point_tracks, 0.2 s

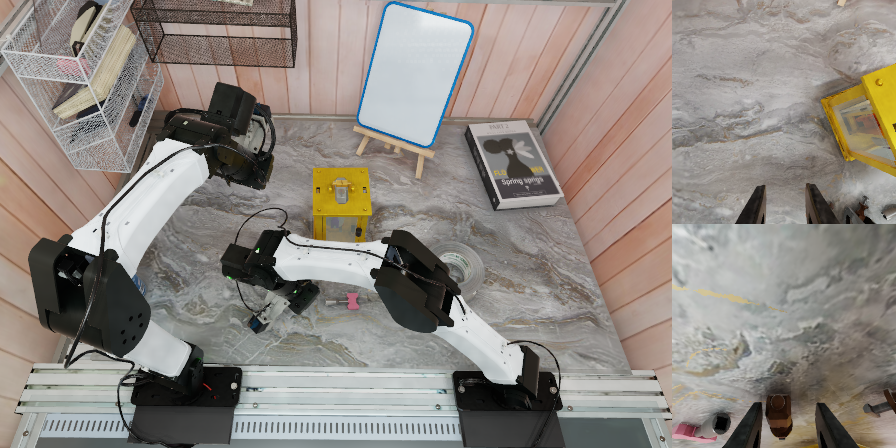R -73 151 878, 18 33 93, -71 -60 36, 32. L -154 -100 794, 15 6 99, 94 29 -16, 25. Camera 839, 2 -54 -84
0: (286.1, 282.3, 0.767)
1: (310.7, 301.2, 0.869)
2: (294.4, 285.3, 0.887)
10: (233.6, 160.2, 0.676)
11: (268.6, 176.3, 0.791)
12: (247.7, 170.2, 0.798)

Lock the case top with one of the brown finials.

0: (286.4, 283.8, 0.767)
1: (311.3, 303.9, 0.867)
2: (295.0, 287.9, 0.887)
10: (233.6, 160.1, 0.676)
11: (268.6, 176.2, 0.791)
12: (247.6, 170.1, 0.798)
